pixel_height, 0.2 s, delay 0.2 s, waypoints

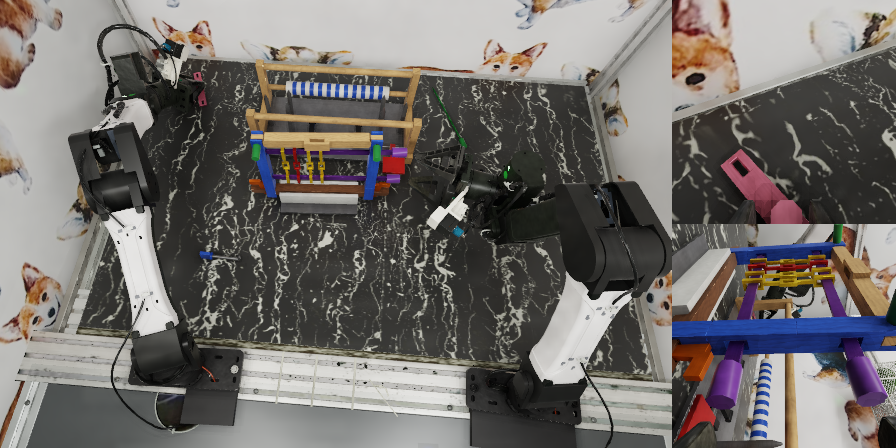R 163 670 405, -96 0 29, 0 -100 1, 84. L -345 776 719, 41 49 77, 88 1 -48, 30. Camera 801, 1 92 40, 100 -1 0

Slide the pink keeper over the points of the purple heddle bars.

R418171131501501500501 L196085022498501500494
